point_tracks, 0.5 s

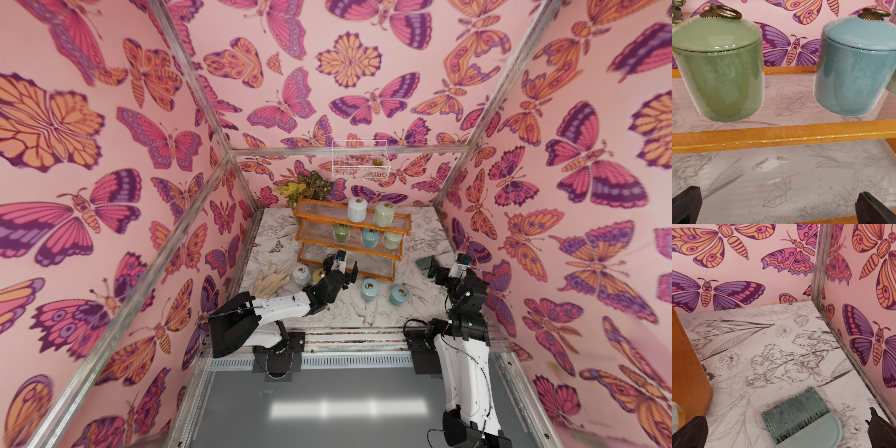R 427 152 730, 19 -57 80, 98 15 -13, 94. L 37 154 796, 35 -53 77, 93 27 -23, 93. Camera 893, -1 -63 -77
0: (455.8, 289.3, 0.634)
1: (430.7, 260.6, 0.737)
2: (461.9, 265.7, 0.722)
10: (334.7, 282.3, 0.703)
11: (357.5, 264.8, 0.783)
12: (332.2, 256.3, 0.809)

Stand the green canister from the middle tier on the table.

0: (456.0, 289.3, 0.634)
1: (430.7, 260.6, 0.737)
2: (461.9, 265.7, 0.722)
10: (333.5, 268.9, 0.718)
11: (353.9, 251.9, 0.805)
12: (328.5, 245.8, 0.825)
